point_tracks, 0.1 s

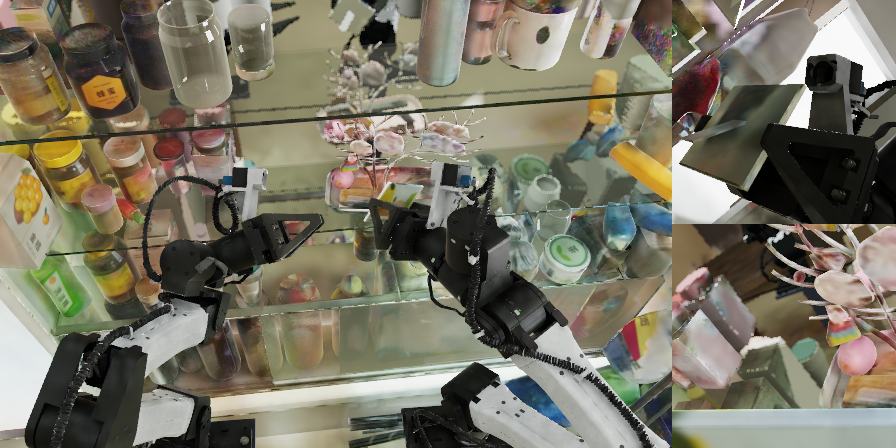R 86 -25 833, -48 -56 67, 80 4 60, 71. L -32 -4 814, 92 -37 -12, -13 -2 -99, 24. Camera 1058, -1 -62 -78
0: (444.2, 256.2, 0.753)
1: (371.0, 205.2, 0.806)
2: (416.4, 208.8, 0.861)
10: (238.6, 251.7, 0.828)
11: (311.3, 220.7, 0.792)
12: (316.5, 221.3, 0.836)

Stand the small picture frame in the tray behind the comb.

0: (440.4, 258.2, 0.764)
1: (382.5, 211.9, 0.847)
2: (430.4, 212.7, 0.874)
10: (238.6, 251.6, 0.828)
11: (311.1, 220.6, 0.791)
12: (316.6, 221.3, 0.837)
